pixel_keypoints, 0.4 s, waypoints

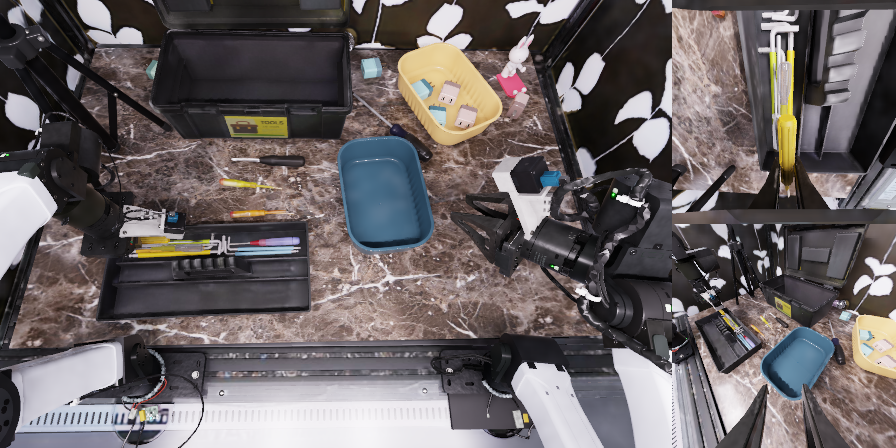R 182 -18 507, -71 -39 59, 66 -66 35, 35. L -351 28 641, -3 34 94, 5 94 -34, 14. Camera 700, 3 -38 -93

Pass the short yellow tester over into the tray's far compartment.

R723549477621508495646467490 L265497518303543515304528509
